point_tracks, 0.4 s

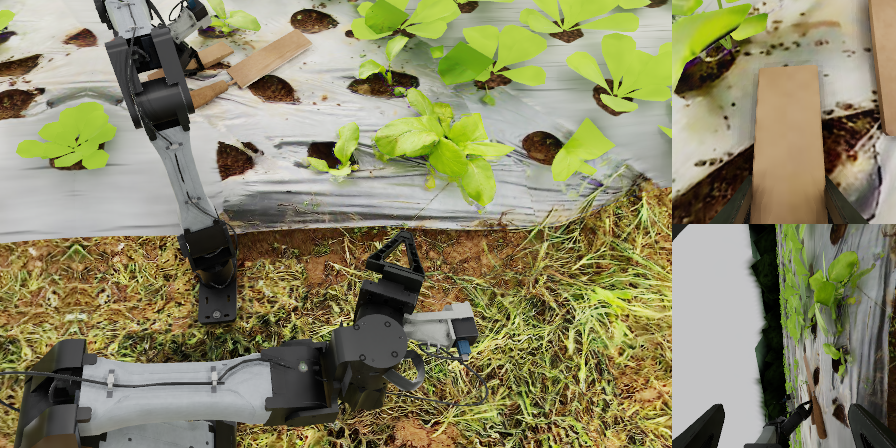R 81 48 710, 30 -74 60, -7 61 79, 92. L -302 -339 1159, 42 10 90, 67 64 -38, 46. Camera 934, 0 -59 -81
0: (374.6, 340.6, 0.638)
1: (405.7, 234.8, 0.666)
2: (392.1, 283.4, 0.754)
10: (152.7, 41.6, 1.051)
11: (202.6, 72.5, 1.146)
12: (185.0, 56.3, 1.171)

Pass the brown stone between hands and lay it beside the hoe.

0: (374.6, 340.6, 0.638)
1: (405.5, 234.9, 0.667)
2: (392.0, 283.4, 0.754)
10: (154.8, 49.7, 1.064)
11: (200.1, 74.1, 1.165)
12: (195.0, 69.3, 1.173)
